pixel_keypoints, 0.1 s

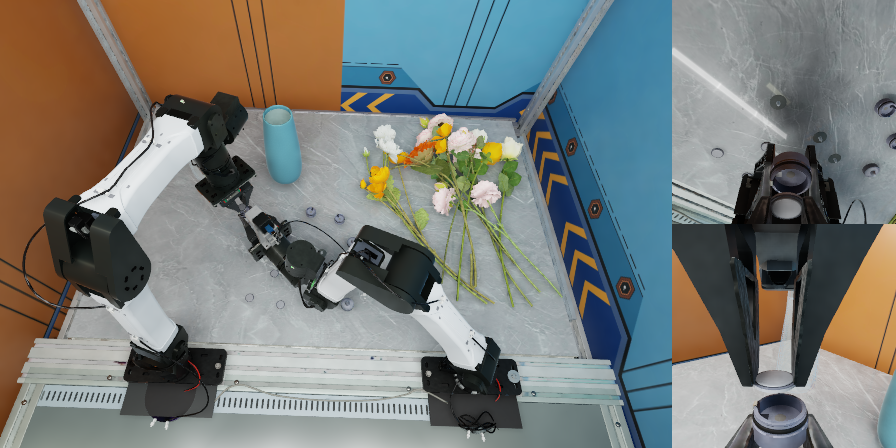R -195 -20 833, -68 -70 22, 73 -63 26, 25. L -202 -41 794, 11 52 85, 72 -63 29, 18. Camera 837, 2 -51 -86

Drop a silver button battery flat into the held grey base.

R447545500409491504415482496 L386419514412467510402478515
